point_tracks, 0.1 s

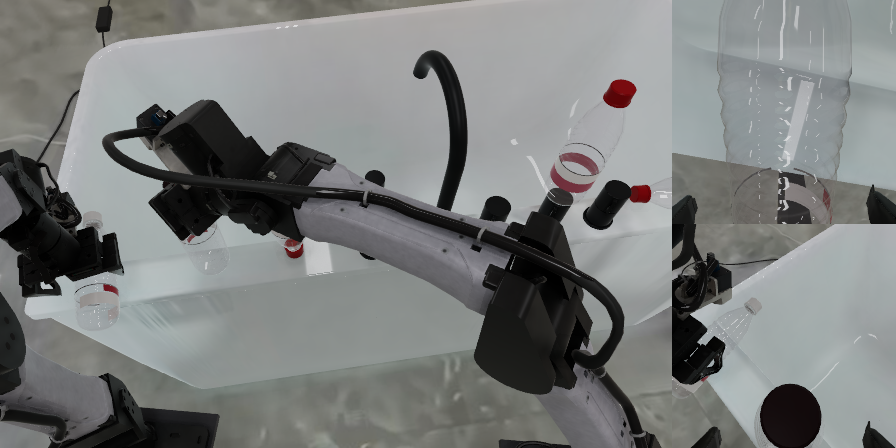R -205 -45 640, -62 -7 78, 61 -67 43, 74. L -393 87 750, 1 48 88, 94 -30 16, 92. Camera 1285, -4 -56 -83
0: (223.2, 191.9, 0.546)
1: (157.7, 213.7, 0.620)
2: (209.5, 169.1, 0.660)
10: (47.4, 245.3, 0.645)
11: (124.0, 267.7, 0.759)
12: (51.8, 290.4, 0.741)

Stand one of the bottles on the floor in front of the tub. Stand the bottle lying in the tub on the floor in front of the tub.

0: (216.5, 192.6, 0.559)
1: (154.0, 214.2, 0.633)
2: (204.7, 170.8, 0.673)
10: (55.6, 253.8, 0.662)
11: (129.5, 275.2, 0.775)
12: (59.1, 296.4, 0.759)
